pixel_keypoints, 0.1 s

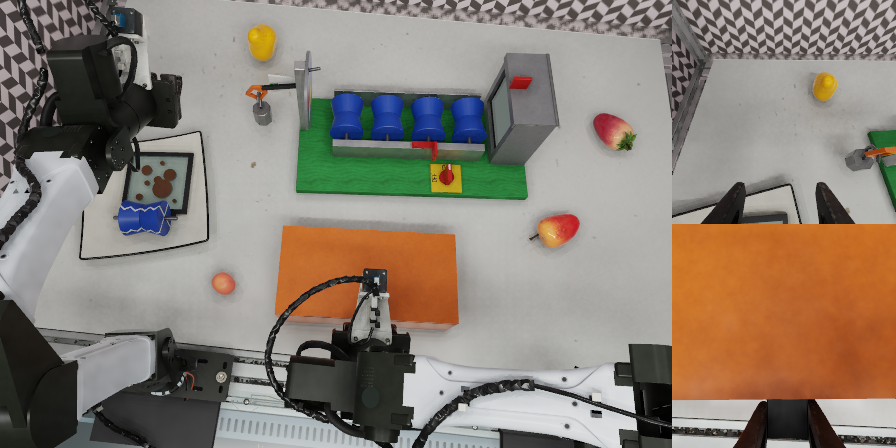R 44 153 710, 1 -20 98, 100 5 0, 26. L -257 -209 709, 8 -57 82, 99 10 -3, 46. Camera 799, 1 -33 -94

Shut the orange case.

R535718507516659506545662506 L290333500347290500306284500
